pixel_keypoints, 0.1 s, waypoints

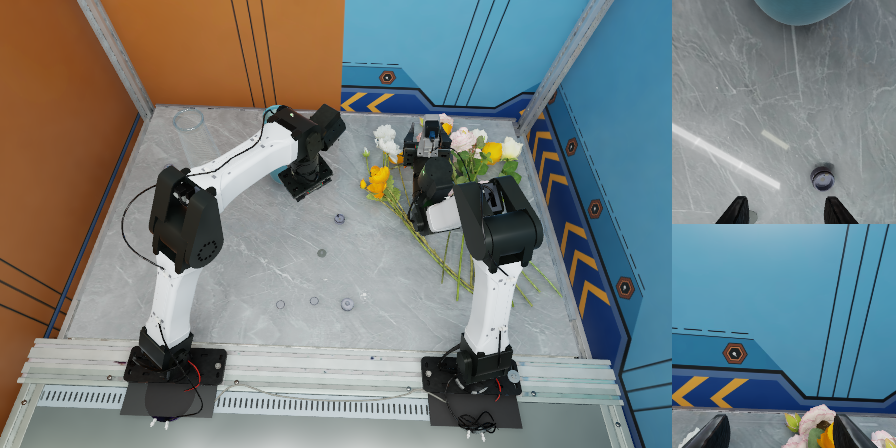R 217 -230 909, 9 -92 37, 99 5 -14, 59. L -67 -79 887, -2 32 95, 82 -54 20, 43. Camera 837, 2 -51 -86

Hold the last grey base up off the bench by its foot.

R589422500572357501608358499 L477421501489448501464471494
